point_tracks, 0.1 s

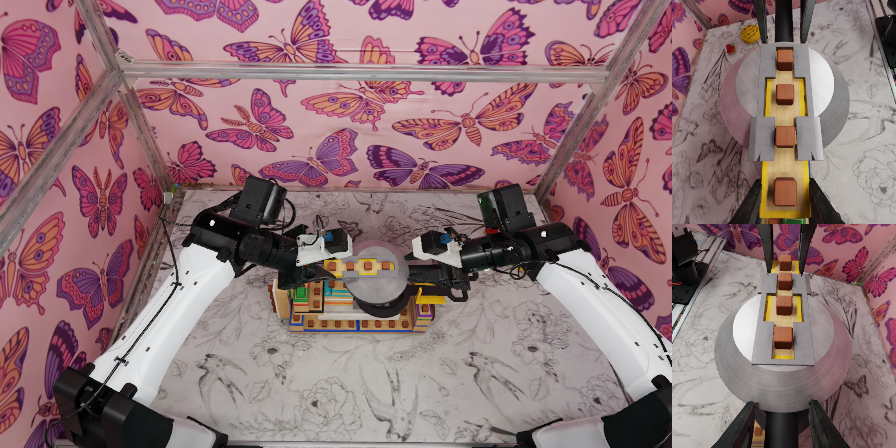R 143 81 716, -84 25 48, -3 -91 42, 40. L -13 81 708, 72 30 63, 1 90 -44, 31. Camera 879, 1 -64 -77
0: (479.8, 254.0, 0.658)
1: (415.5, 283.7, 0.703)
2: (411.7, 252.7, 0.728)
10: (275.0, 251.5, 0.633)
11: (328.8, 281.6, 0.697)
12: (328.8, 255.1, 0.719)

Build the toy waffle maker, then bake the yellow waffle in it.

0: (486.0, 253.7, 0.657)
1: (421.8, 284.0, 0.704)
2: (418.0, 252.8, 0.731)
10: (273.6, 252.1, 0.632)
11: (327.7, 277.8, 0.700)
12: (327.5, 258.8, 0.716)
